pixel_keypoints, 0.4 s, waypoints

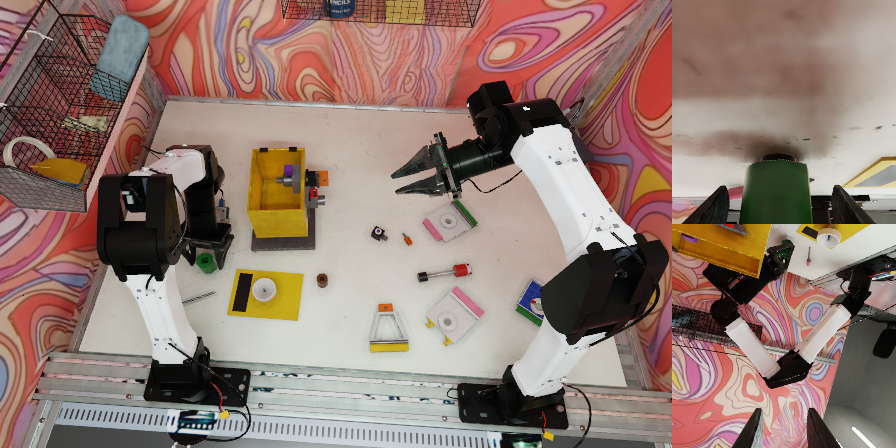R 108 -70 680, -92 29 27, 23 94 -24, 26. L -286 85 894, -8 85 52, 99 13 -7, 64. Camera 853, 0 -48 -88

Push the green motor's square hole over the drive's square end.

R635403500559419502567459499 L366488501391562502352554502
